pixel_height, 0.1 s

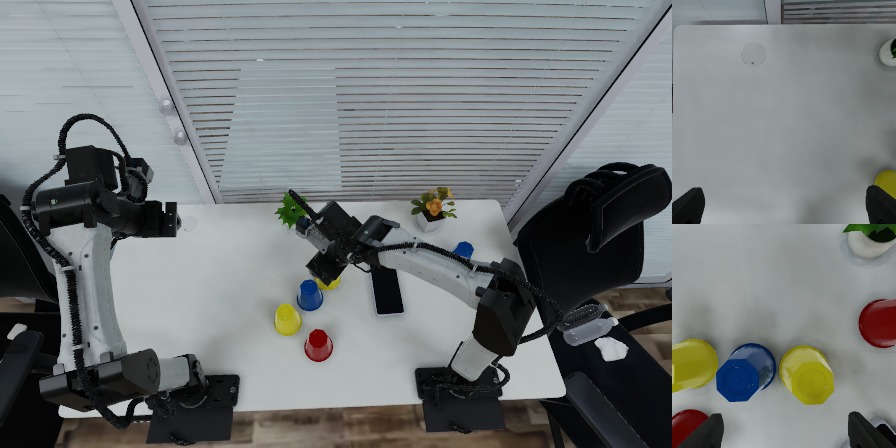R -14 770 407, -38 89 27, 58 0 82, 75. L -360 618 410, 0 88 48, 100 -1 3, 94. Camera 926, 2 83 56, 100 -2 0

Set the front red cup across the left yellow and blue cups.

R326288163497478494501
